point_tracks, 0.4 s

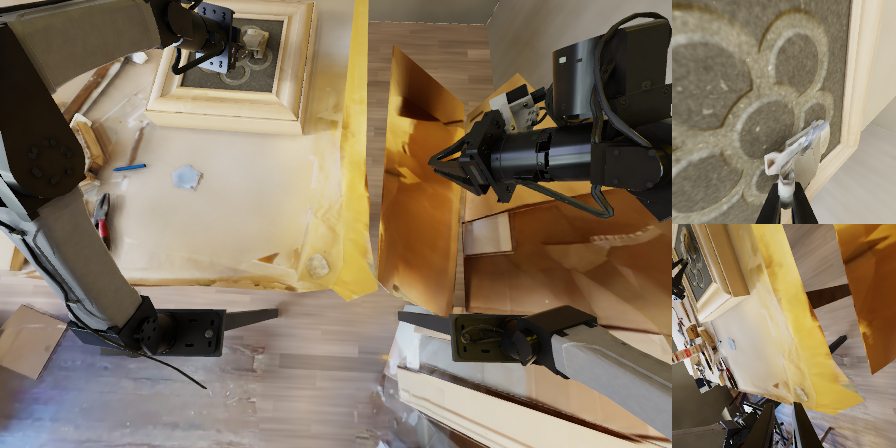R 152 -87 421, -57 -10 82, 66 54 52, 15. L -199 -365 596, 24 -37 90, 24 -88 -42, 9. Camera 564, -1 -26 -97
0: (533.4, 156.9, 0.322)
1: (434.9, 156.1, 0.412)
2: (446.1, 171.5, 0.430)
10: (201.1, 34.2, 0.488)
11: (240.0, 39.1, 0.590)
12: (238.7, 54.9, 0.602)

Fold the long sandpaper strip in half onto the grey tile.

0: (533.5, 156.8, 0.323)
1: (435.0, 156.3, 0.412)
2: (446.0, 171.4, 0.429)
10: (203.2, 33.1, 0.486)
11: (240.9, 42.6, 0.592)
12: (239.6, 53.5, 0.600)
